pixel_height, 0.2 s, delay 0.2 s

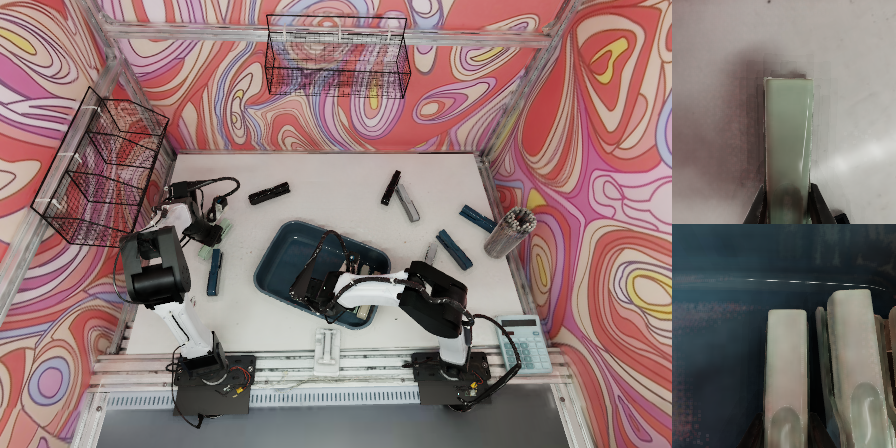R 54 959 375, 23 81 55, 92 0 -38, 25. L -349 954 527, 10 97 24, 91 1 -41, 25. Camera 980, 2 85 52, 100 -3 0

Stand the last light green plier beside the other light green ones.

R350289020501501498515 L214238032497501500484
